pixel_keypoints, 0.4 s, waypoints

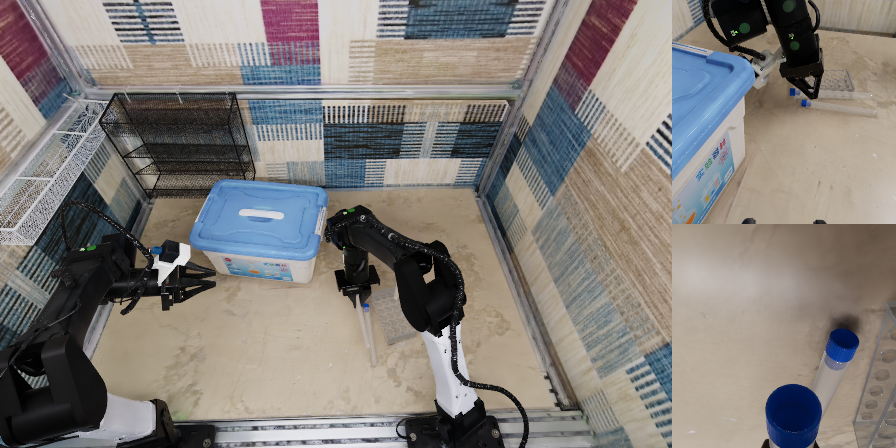R 55 198 897, 6 84 53, 98 -14 11, 14. L -268 116 745, 92 1 39, 26 74 -62, 25. Camera 886, 0 -63 -77

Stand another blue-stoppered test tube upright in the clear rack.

R520560492518616496525614494 L310586500374597497374567502
